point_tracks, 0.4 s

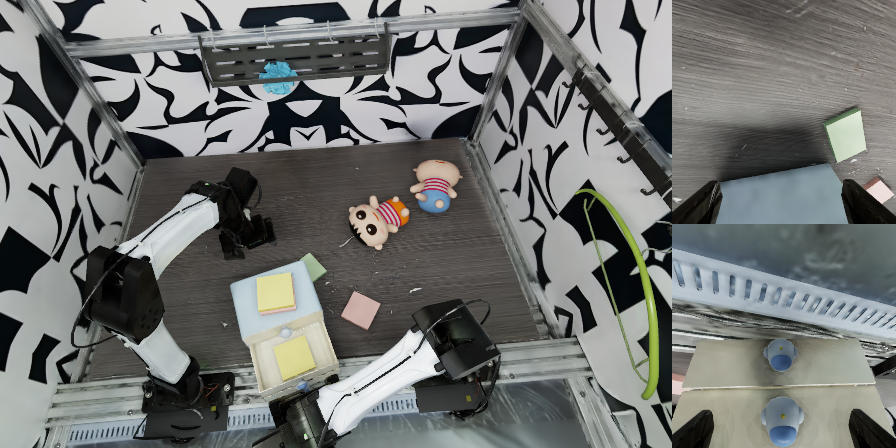R -63 352 749, -18 12 98, -93 30 -21, 87. L -198 62 918, 20 48 85, 93 -38 -1, 78. Camera 909, -2 -55 -83
0: (312.6, 418.2, 0.632)
1: (329.7, 384.3, 0.760)
2: (280.7, 405.2, 0.738)
10: (237.0, 225.9, 0.815)
11: (275.6, 241.1, 0.917)
12: (239.8, 255.8, 0.918)

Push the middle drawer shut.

0: (303.9, 395.1, 0.657)
1: (322.4, 364.8, 0.785)
2: (274.7, 384.6, 0.764)
10: (265.3, 221.6, 0.844)
11: (300.2, 242.0, 0.938)
12: (267.3, 261.6, 0.924)
